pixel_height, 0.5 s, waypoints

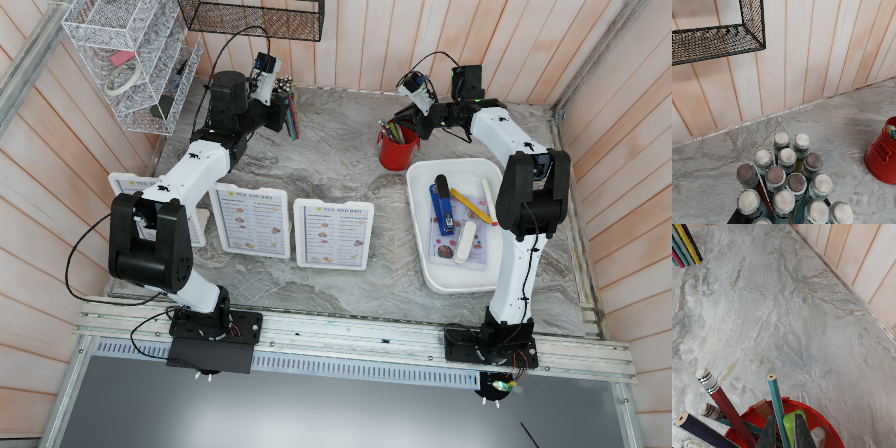R 171 766 692, -76 52 39, 46 1 89, 11. L -105 662 658, 48 33 82, 87 -1 -50, 31. Camera 921, 2 89 46, 100 -2 0

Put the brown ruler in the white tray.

R396122149512476492499 L284096259500500500469
